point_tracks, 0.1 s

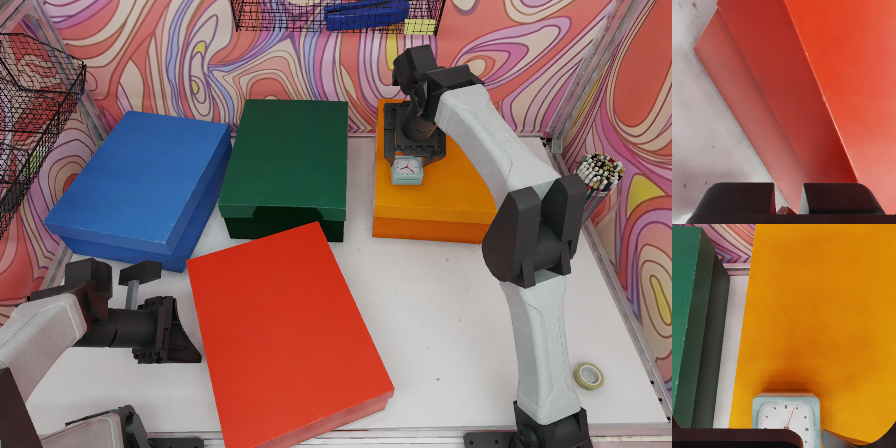R 144 -122 857, -1 11 99, 100 1 1, 62. L -237 226 721, 65 23 72, 76 -23 -61, 0. Camera 768, 1 -60 -80
0: (421.0, 145.5, 0.737)
1: (387.6, 162.7, 0.856)
2: (428.9, 163.1, 0.857)
10: (121.8, 359.0, 0.634)
11: (197.7, 358.8, 0.715)
12: (191.1, 359.3, 0.727)

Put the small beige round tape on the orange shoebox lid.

0: (424.6, 143.4, 0.730)
1: (386.3, 160.4, 0.848)
2: (433.7, 161.2, 0.851)
10: (121.8, 359.0, 0.634)
11: (197.8, 358.8, 0.715)
12: (191.0, 359.3, 0.727)
